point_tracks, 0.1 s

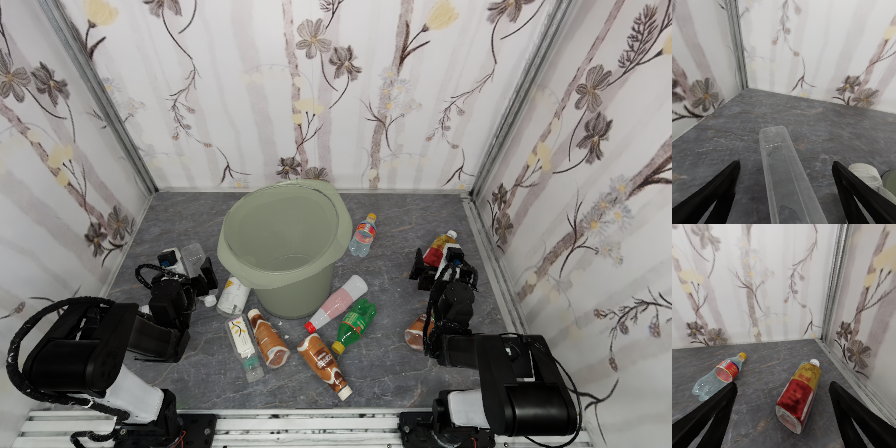R 259 80 857, 9 -74 66, 99 10 -2, 90. L -388 111 895, -17 -60 78, 98 -20 6, 90. Camera 869, 2 -64 -77
0: (443.8, 297.4, 0.777)
1: (416.4, 253.1, 0.858)
2: (459.8, 257.7, 0.856)
10: (181.3, 301.0, 0.802)
11: (210.5, 261.4, 0.898)
12: (168.9, 270.0, 0.892)

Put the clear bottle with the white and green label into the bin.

0: (442.3, 296.4, 0.780)
1: (415.4, 253.5, 0.865)
2: (458.4, 258.8, 0.863)
10: (181.4, 302.3, 0.801)
11: (211.1, 263.6, 0.900)
12: (169.5, 272.4, 0.893)
